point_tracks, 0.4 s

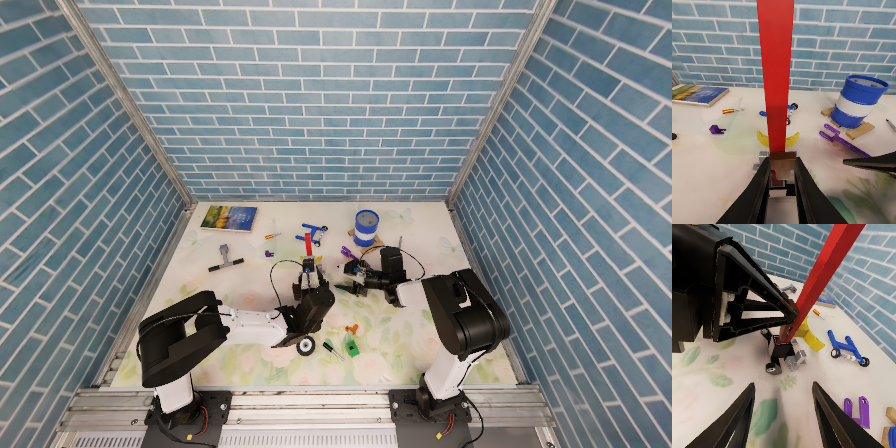R 12 169 807, -90 1 43, 17 -91 39, 59. L -73 141 779, -5 -60 80, 100 -6 2, 24. Camera 801, 1 -64 -77
0: (376.0, 279.9, 0.755)
1: (337.6, 289.1, 0.791)
2: (341.7, 264.7, 0.822)
10: (311.1, 302.5, 0.683)
11: (319.4, 269.1, 0.779)
12: (305.3, 270.0, 0.779)

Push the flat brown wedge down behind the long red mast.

0: (376.0, 279.9, 0.755)
1: (337.6, 289.2, 0.791)
2: (341.7, 264.7, 0.822)
10: (309.9, 303.1, 0.690)
11: (316.9, 270.6, 0.788)
12: (303.7, 271.4, 0.786)
